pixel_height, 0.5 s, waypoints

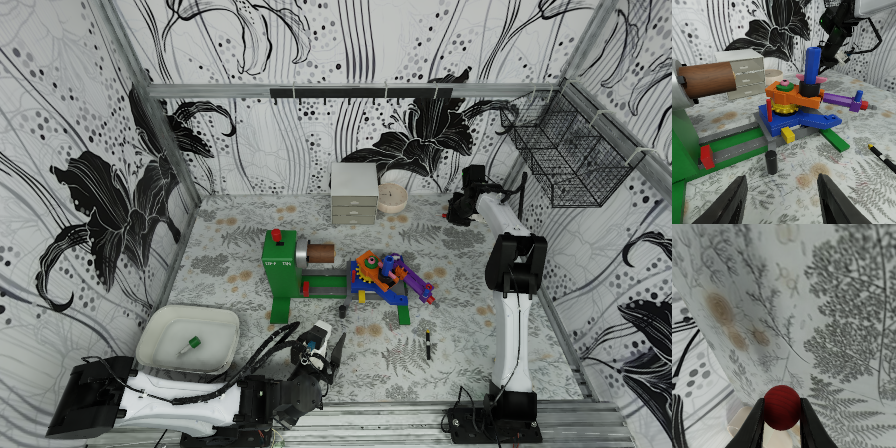R 391 822 727, -4 89 46, -24 44 -87, 27. L -12 719 282, 45 18 88, 89 0 -46, 50. Camera 884, 0 77 64, 100 0 0

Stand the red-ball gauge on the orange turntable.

R452216065497500500485 L331333165500500500499
